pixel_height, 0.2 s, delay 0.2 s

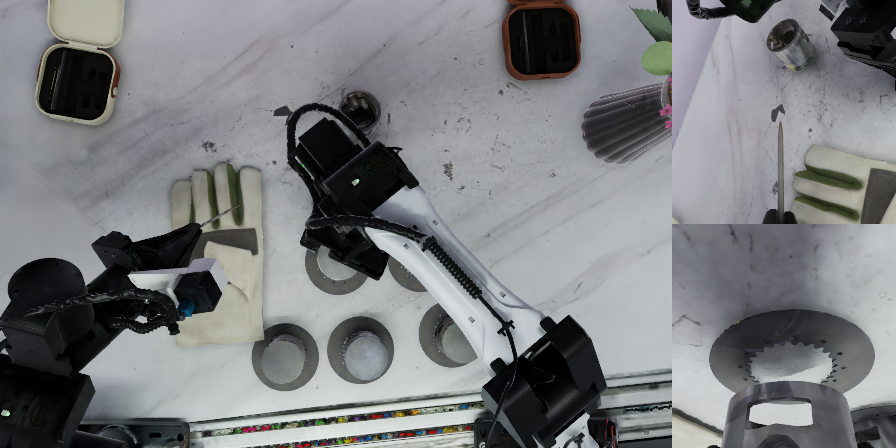R 21 805 -4, -17 92 -35, 91 0 -42, 59. L -152 672 21, 56 55 62, 34 53 -78, 2. Camera 865, 2 100 5, 100 -2 0

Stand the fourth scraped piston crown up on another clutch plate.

R339257053499500500460 L190235193500500500498
